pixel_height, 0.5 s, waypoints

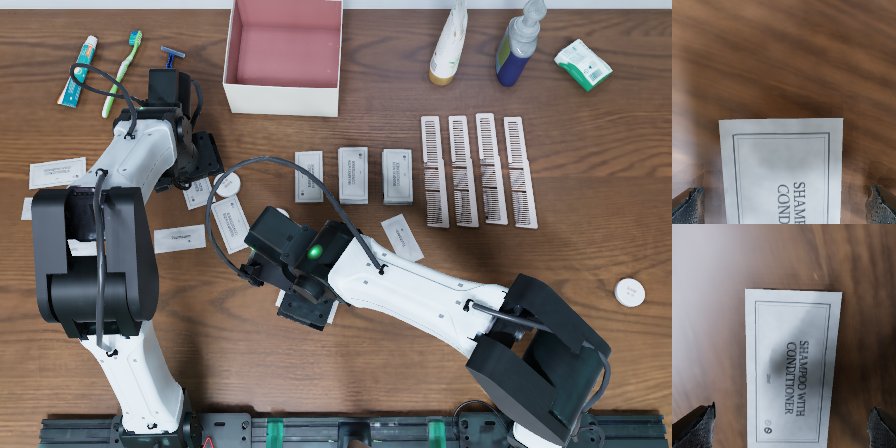R -36 839 176, -15 99 3, 31 1 95, 61. L -238 873 393, -8 97 21, 94 1 34, 64. Camera 891, 1 95 32, 100 -1 0

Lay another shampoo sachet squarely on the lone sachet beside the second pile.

R308294051500500500501 L191172014499500500498
